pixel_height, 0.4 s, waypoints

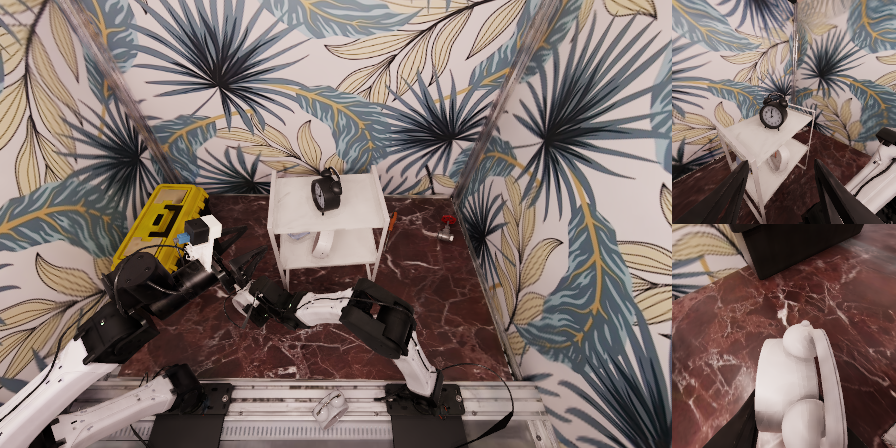R -251 829 344, -70 64 32, 51 13 85, 42. L -164 456 318, 71 1 70, 70 -2 -71, 65. Camera 889, 1 78 62, 100 -1 0

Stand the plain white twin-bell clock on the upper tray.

R251299103500500499481 L250241433500500500501
